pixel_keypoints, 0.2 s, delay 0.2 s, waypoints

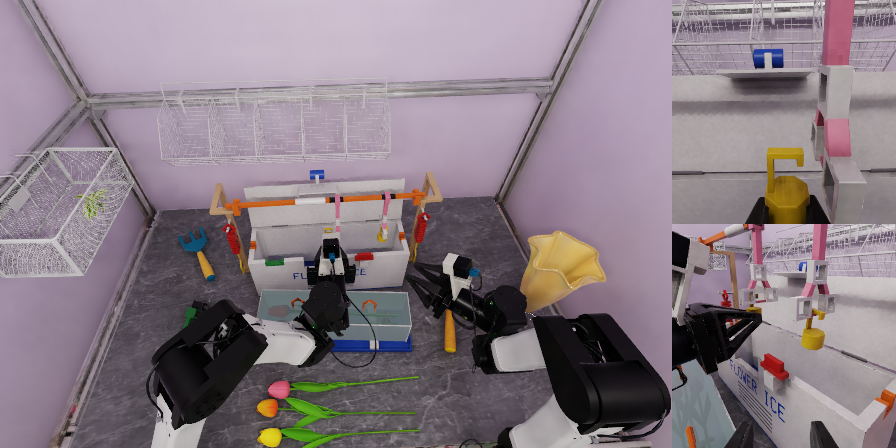R 171 105 739, -81 -49 32, 58 -61 54, 35. L -15 42 774, -7 -82 57, 100 -4 6, 21. Camera 809, -1 -67 -74

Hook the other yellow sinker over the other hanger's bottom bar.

R630620499572587498585558502 L498600497499525493489526495
